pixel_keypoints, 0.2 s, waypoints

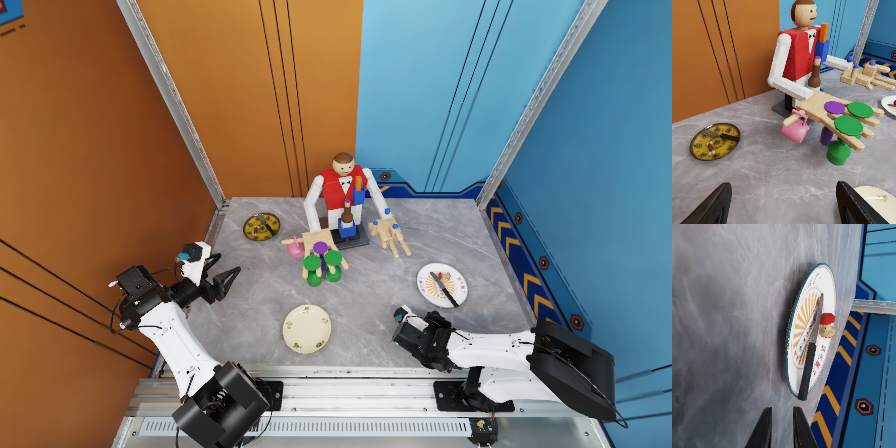R 306 285 853, 37 -26 89, 26 -89 -37, 15. L -279 102 702, 55 -46 70, 82 44 -37, 71. Camera 885, -1 -64 -77

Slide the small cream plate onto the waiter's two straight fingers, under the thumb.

R595673497596640495599631499 L348604499403572503381548498
